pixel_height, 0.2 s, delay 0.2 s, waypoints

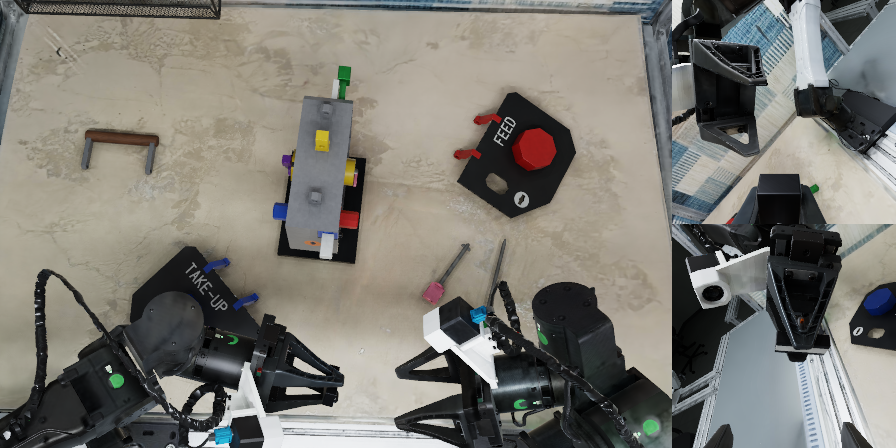R 84 708 34, -94 31 -11, 10 58 81, 63. L -3 728 46, 96 13 -23, -26 72 -65, 19. Camera 1002, 1 95 30, 100 -1 0

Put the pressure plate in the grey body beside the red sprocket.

R383389286502503501502 L322390265512499497481
